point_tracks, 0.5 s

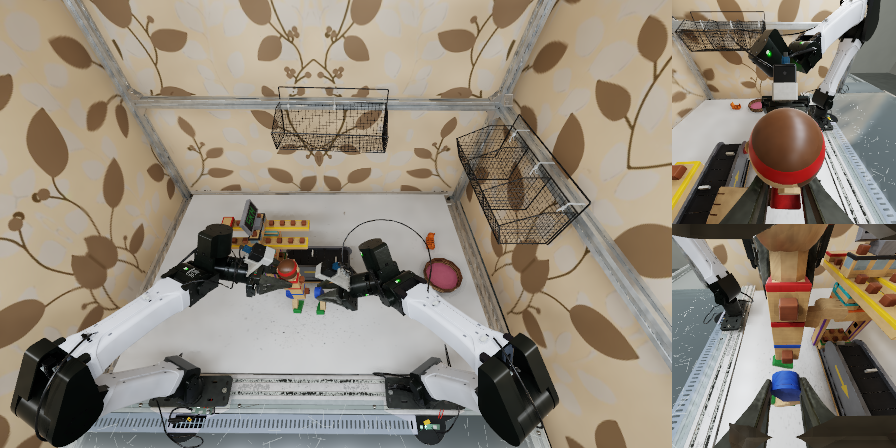R -37 177 720, -89 25 39, 6 -77 64, 30. L -116 131 674, 97 18 14, -6 78 -62, 31. Camera 867, 0 -63 -78
0: (364.6, 284.2, 0.674)
1: (321.0, 301.1, 0.705)
2: (322.7, 283.3, 0.736)
10: (237.8, 269.9, 0.657)
11: (286.4, 287.5, 0.658)
12: (289.9, 268.5, 0.689)

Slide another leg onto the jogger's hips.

0: (359.8, 282.9, 0.672)
1: (316.8, 295.0, 0.712)
2: (317.7, 286.2, 0.727)
10: (237.7, 269.9, 0.657)
11: (287.3, 282.7, 0.665)
12: (289.1, 272.9, 0.682)
